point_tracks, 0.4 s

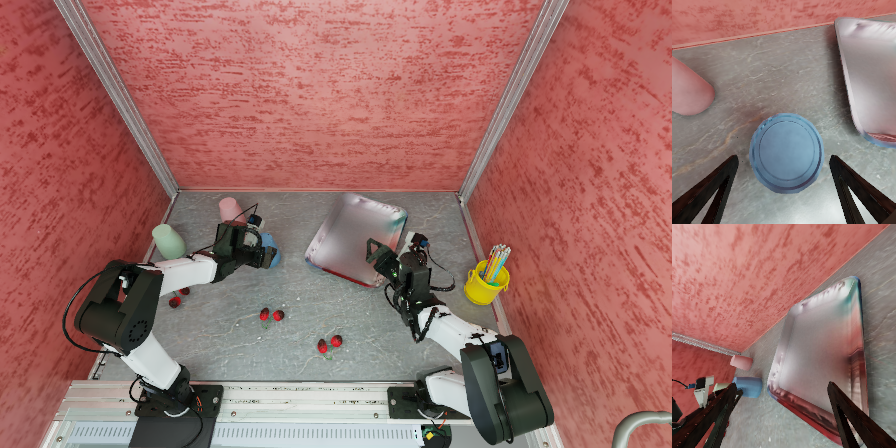R 127 73 881, -30 -52 80, 68 48 56, 94. L -238 77 980, 25 -9 96, 94 26 -22, 94. Camera 895, 1 -63 -77
0: (400.6, 277.5, 0.785)
1: (368.3, 240.7, 0.849)
2: (392.5, 258.2, 0.913)
10: (239.3, 255.6, 0.864)
11: (276.6, 253.5, 0.967)
12: (244.7, 243.3, 0.992)

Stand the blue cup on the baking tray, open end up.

0: (400.6, 277.3, 0.785)
1: (368.3, 240.5, 0.849)
2: (392.5, 258.0, 0.913)
10: (244.3, 251.7, 0.882)
11: (280.5, 248.6, 0.985)
12: (248.6, 238.7, 1.009)
